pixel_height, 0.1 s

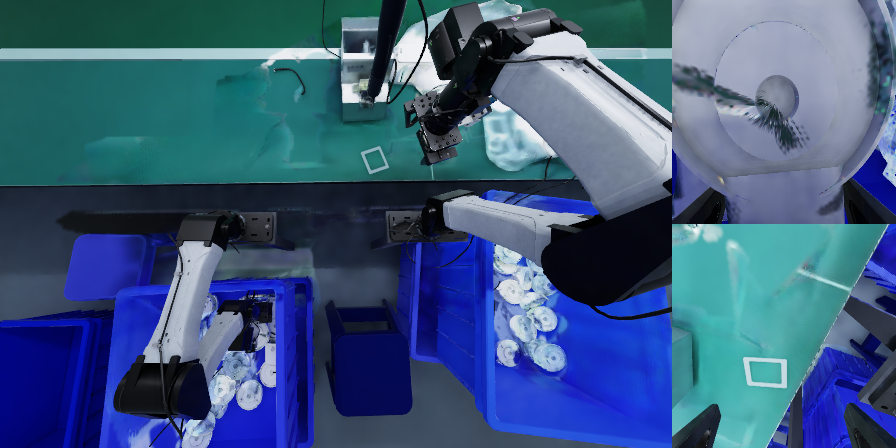R 191 454 268, -5 99 9, 34 10 -94, 90. L -288 854 -189, -16 96 -25, -98 -17 -5, 81. Camera 961, 1 98 17, 100 -1 0

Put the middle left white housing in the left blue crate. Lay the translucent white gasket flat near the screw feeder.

R418143507 L251321148501500500499
